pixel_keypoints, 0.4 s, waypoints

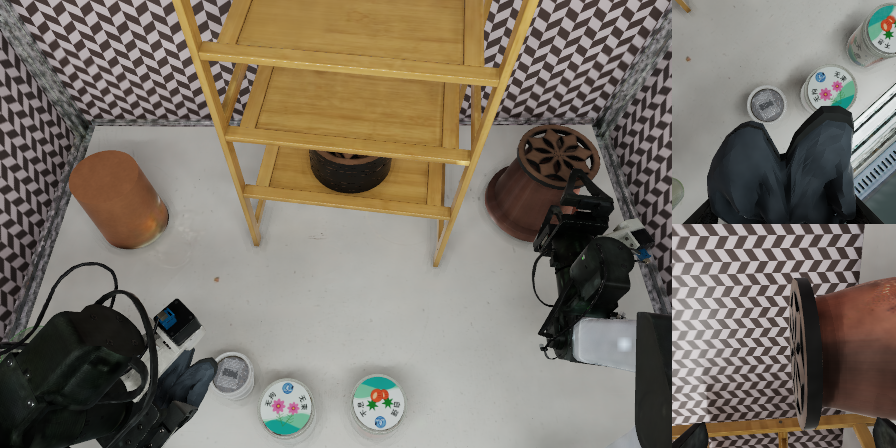R 366 -46 785, 14 -83 54, 0 55 84, 94. L -190 186 549, 30 19 94, 74 58 -35, 73. Camera 830, -1 -51 -86

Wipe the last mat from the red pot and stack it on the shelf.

R735537515743406507715471513 L247774500345773513317724487
